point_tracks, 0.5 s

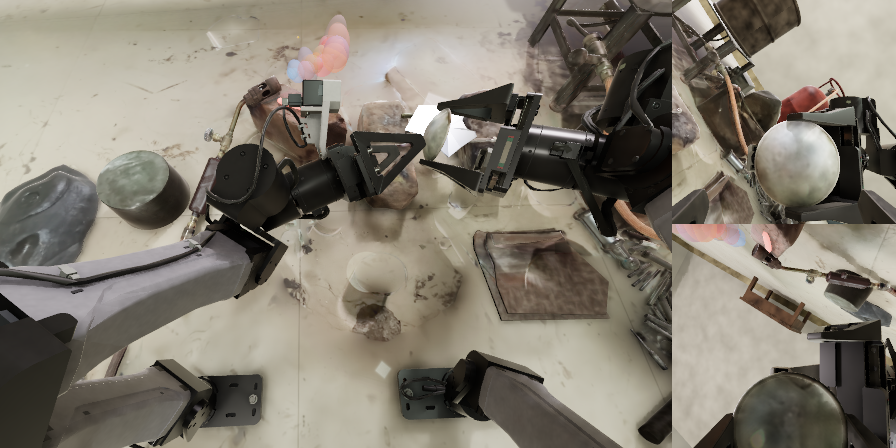R 126 -106 358, -85 -31 43, -28 95 13, 64. L 79 -94 369, 92 -40 3, 9 13 -99, 91. Camera 555, 2 -42 -91
0: (555.6, 157.6, 0.307)
1: (451.3, 101.7, 0.353)
2: (428.9, 170.8, 0.364)
10: (311.3, 187.4, 0.366)
11: (415.1, 142.9, 0.314)
12: (388.0, 153.6, 0.424)

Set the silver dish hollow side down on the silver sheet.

0: (555.6, 157.6, 0.307)
1: (449.7, 106.5, 0.354)
2: (430.4, 166.2, 0.363)
10: (325.4, 176.0, 0.362)
11: (433.5, 134.1, 0.310)
12: (404.7, 146.8, 0.415)
